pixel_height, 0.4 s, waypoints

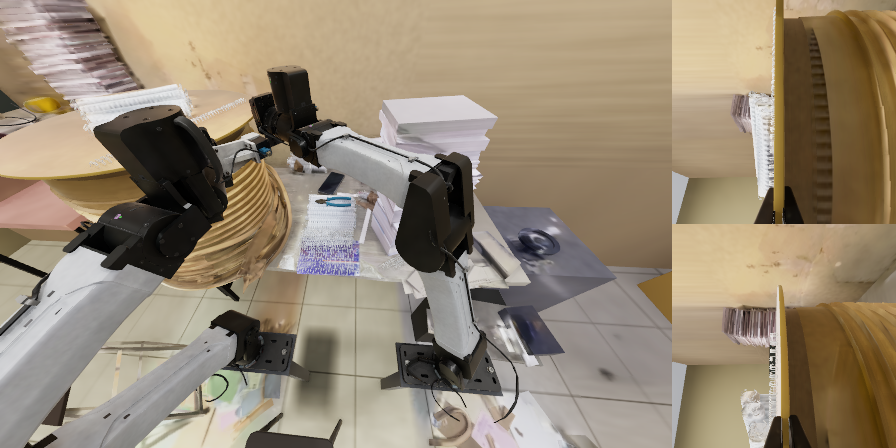R -204 164 526, -69 2 73, 2 100 -2, 6. L -265 161 356, -46 1 89, -1 100 -1, 5. Camera 566, -3 74 67, 100 3 0

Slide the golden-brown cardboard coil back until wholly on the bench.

R266103417504507505494 L215134414504513499495
